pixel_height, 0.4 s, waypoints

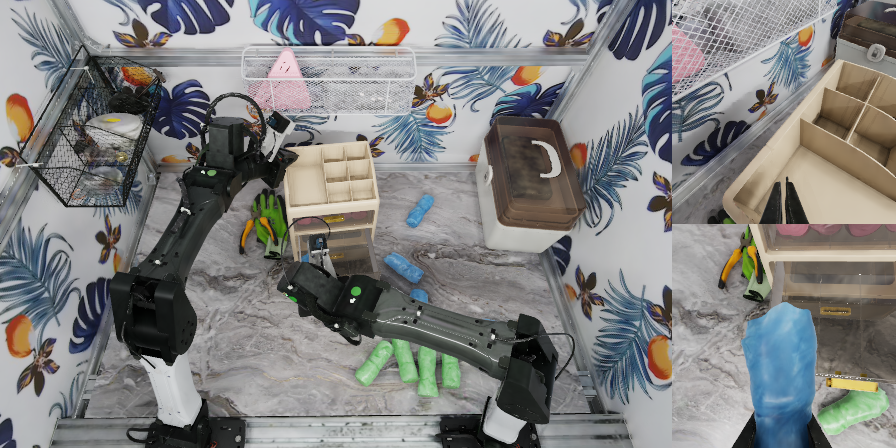R -34 748 349, -23 76 61, 97 11 22, 27. L -92 649 616, 64 44 63, 69 4 -72, 5. Camera 944, 1 83 56, 100 -1 0

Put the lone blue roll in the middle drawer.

R311251195491510507494 L292166270490499502501
